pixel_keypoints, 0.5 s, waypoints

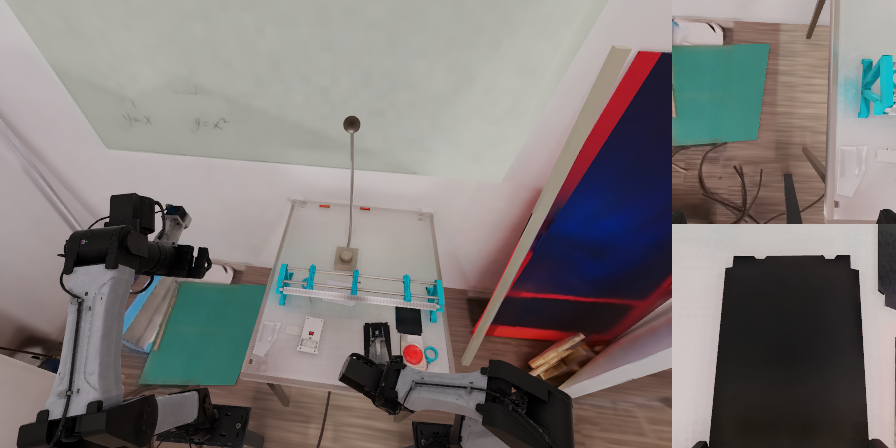R 119 382 804, 8 8 99, 99 -7 -8, 77. L -343 93 664, 4 24 97, 100 5 -5, 95. Camera 883, 2 -65 -76

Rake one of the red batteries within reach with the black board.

R555728433520697420549679456 L332573496398580463360561516
